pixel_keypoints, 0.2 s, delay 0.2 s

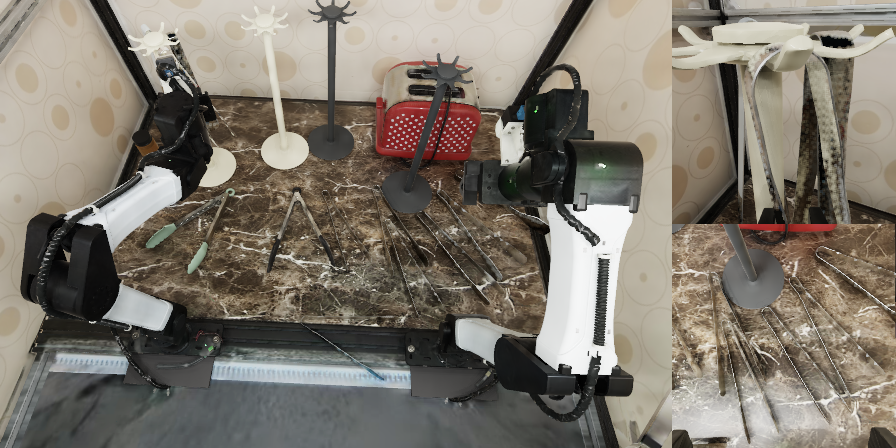R 268 -62 635, -1 -2 100, 100 3 1, 91. L -326 -289 773, -36 -82 46, 93 -30 19, 15. Camera 862, 2 -48 -88

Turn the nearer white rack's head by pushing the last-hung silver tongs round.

R692436500 L373336507350283494338292491
